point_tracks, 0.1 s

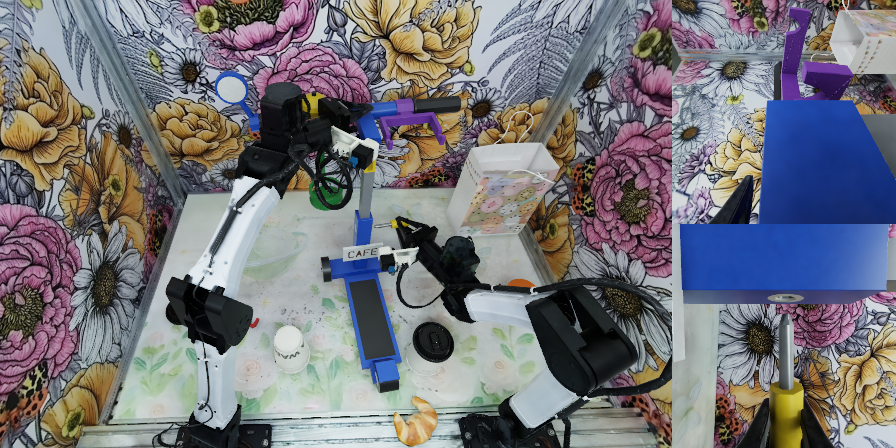R 160 -1 848, -53 -65 54, 0 -64 -77, 20. L 58 -207 671, 85 -37 37, -3 66 75, 43. Camera 860, 0 -64 -77
0: (433.2, 257.7, 0.783)
1: (399.0, 228.6, 0.863)
2: (401.3, 218.5, 0.833)
10: (311.7, 135.8, 0.627)
11: (363.8, 132.5, 0.694)
12: (366.7, 103.9, 0.647)

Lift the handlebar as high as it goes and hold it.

0: (433.1, 257.7, 0.783)
1: (399.4, 227.1, 0.858)
2: (400.9, 220.2, 0.838)
10: (308.9, 129.4, 0.607)
11: (364.7, 121.6, 0.666)
12: (366.5, 93.4, 0.616)
